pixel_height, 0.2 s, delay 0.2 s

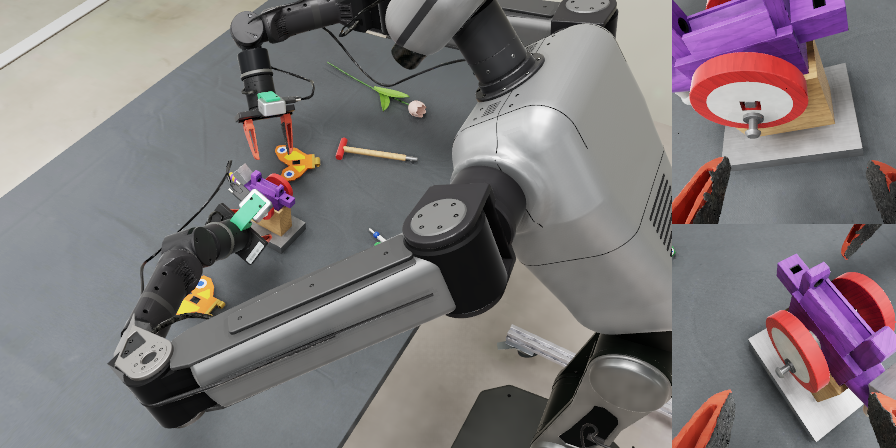R -124 832 946, 19 70 -69, -93 -10 -36, 59. L -154 885 797, 30 59 75, 75 34 -56, 60. Camera 983, 0 74 67, 100 0 0

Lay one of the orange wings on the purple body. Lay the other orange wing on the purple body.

R273151151500500500501 L241252065478547546499
